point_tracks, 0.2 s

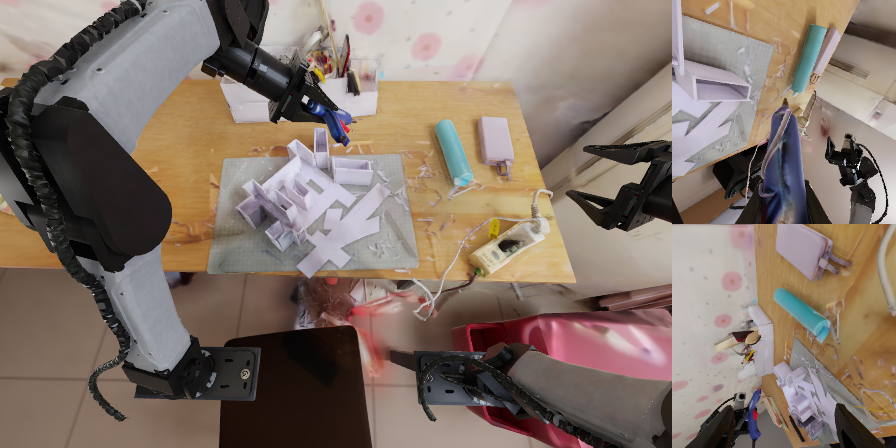R 390 -80 419, -37 -47 80, 11 84 53, 72. L -15 -196 470, 79 25 56, 58 -62 -54, 25. Camera 1291, -1 -40 -92
0: (695.4, 204.2, 0.322)
1: (596.5, 143.8, 0.394)
2: (573.6, 199.2, 0.443)
10: (263.2, 73.7, 0.403)
11: (334.7, 101.5, 0.458)
12: (320.4, 123.0, 0.482)

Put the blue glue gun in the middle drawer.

0: (679.5, 189.1, 0.319)
1: (587.7, 125.5, 0.384)
2: (556.8, 184.4, 0.435)
10: (290.3, 81.5, 0.428)
11: (354.4, 111.2, 0.478)
12: (348.5, 121.2, 0.488)
